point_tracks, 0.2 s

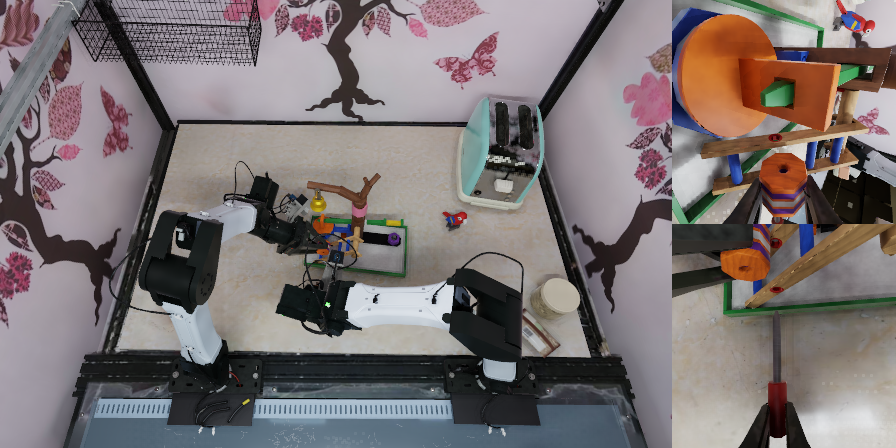R -27 164 895, -9 -4 99, 97 21 10, 12. L -41 55 941, 85 34 41, 52 -36 -77, 29. Camera 918, 0 -49 -87
0: (328.0, 307.5, 0.776)
1: (317.6, 293.0, 0.893)
2: (330.9, 295.6, 0.897)
10: (275.0, 229.7, 0.892)
11: (324.5, 243.0, 0.922)
12: (314.7, 249.4, 0.960)

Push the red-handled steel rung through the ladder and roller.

0: (327.7, 307.5, 0.775)
1: (319.9, 293.6, 0.894)
2: (328.3, 295.1, 0.896)
10: (274.8, 229.7, 0.892)
11: (321.3, 245.1, 0.933)
12: (317.4, 247.7, 0.948)
